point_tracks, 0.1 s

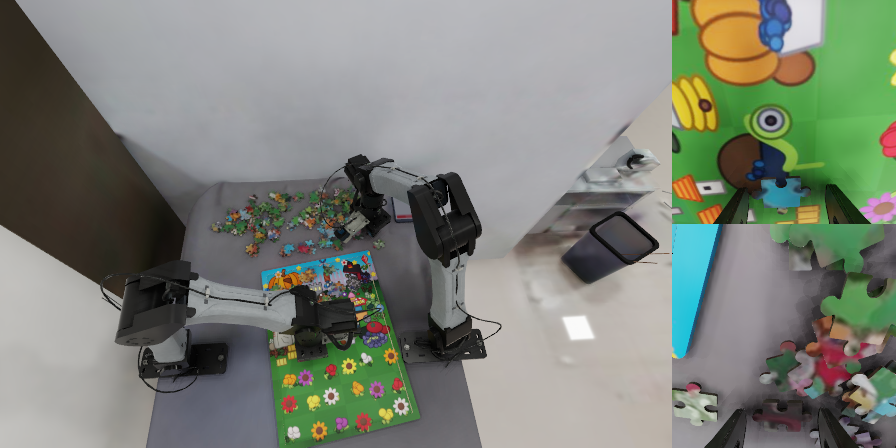R 93 11 997, 1 52 86, -63 -66 41, 49. L -57 288 830, 1 54 84, 16 83 -53, 51. Camera 876, -1 -51 -86
0: (371.2, 204.5, 0.894)
1: (376.1, 236.0, 0.983)
2: (360.3, 220.1, 1.011)
10: (308.2, 330.0, 0.729)
11: (314.1, 359.1, 0.812)
12: (310.4, 329.2, 0.849)

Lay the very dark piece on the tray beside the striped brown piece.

0: (371.2, 204.7, 0.895)
1: (375.0, 235.0, 0.985)
2: (361.4, 221.3, 1.010)
10: (308.8, 329.4, 0.730)
11: (314.2, 357.9, 0.814)
12: (310.3, 327.3, 0.851)
